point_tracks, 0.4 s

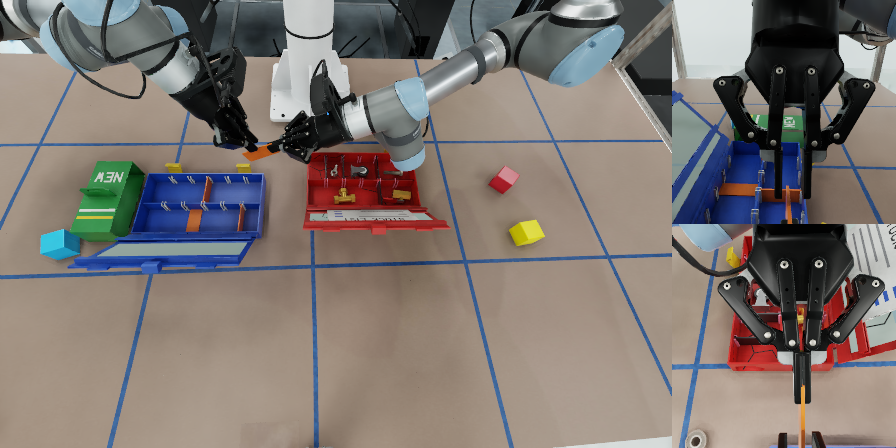R -186 -178 615, 37 37 85, 4 91 -41, 21. L -135 -171 626, -92 20 33, -4 -91 42, 3. Camera 704, 5 -42 -91
0: (208.6, 101.6, 0.513)
1: (251.2, 134.9, 0.623)
2: (249.7, 149.7, 0.607)
10: (324.2, 130.0, 0.586)
11: (275.0, 142.4, 0.631)
12: (274.6, 150.6, 0.621)

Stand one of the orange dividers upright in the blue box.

0: (214.9, 107.7, 0.524)
1: (255.5, 139.7, 0.635)
2: (254.3, 154.1, 0.618)
10: (324.2, 129.9, 0.586)
11: (275.0, 142.9, 0.630)
12: (274.6, 150.1, 0.622)
